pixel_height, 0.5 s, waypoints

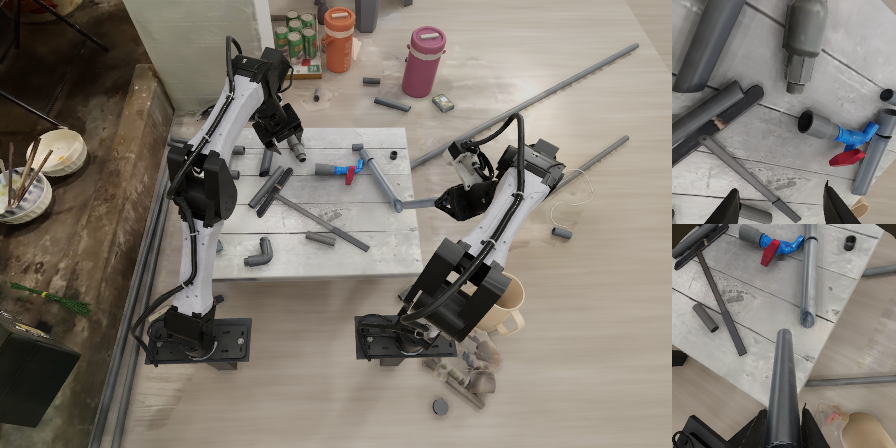R 237 688 422, -44 80 41, 86 23 46, 21. L -106 755 625, 23 97 10, 85 -25 46, 50. Camera 1177, 1 88 47, 100 -2 0

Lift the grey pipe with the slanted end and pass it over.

R477225473479542499485 L274135389529536525499
